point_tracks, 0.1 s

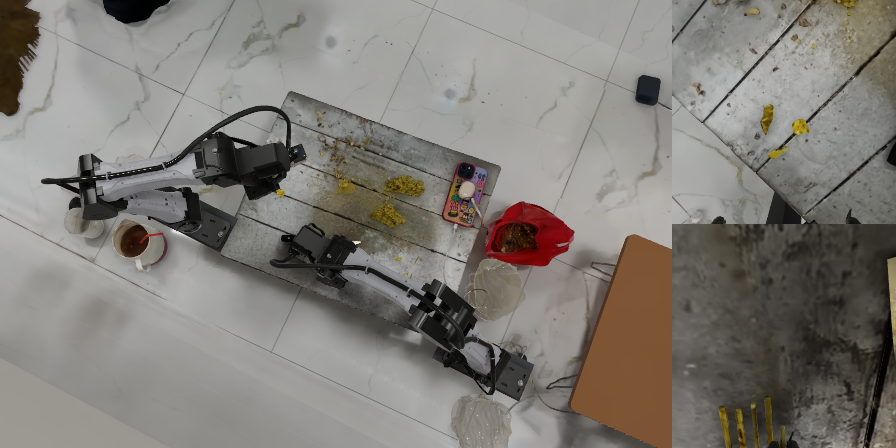R 0 108 1408, -1 17 98, 37 -91 16, 2. L -148 -108 1281, 24 -2 97, 38 92 -8, 50. Camera 1428, 0 -18 -98
0: (336.9, 263.6, 1.290)
1: (334.5, 272.9, 1.406)
2: (337.8, 264.7, 1.410)
10: (247.2, 171.1, 1.165)
11: (274.5, 189.3, 1.279)
12: (262.6, 160.3, 1.284)

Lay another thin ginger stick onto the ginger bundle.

0: (337.2, 263.8, 1.297)
1: (335.4, 273.3, 1.413)
2: (338.5, 265.6, 1.417)
10: (247.2, 171.1, 1.165)
11: (274.6, 189.5, 1.278)
12: (262.7, 160.2, 1.284)
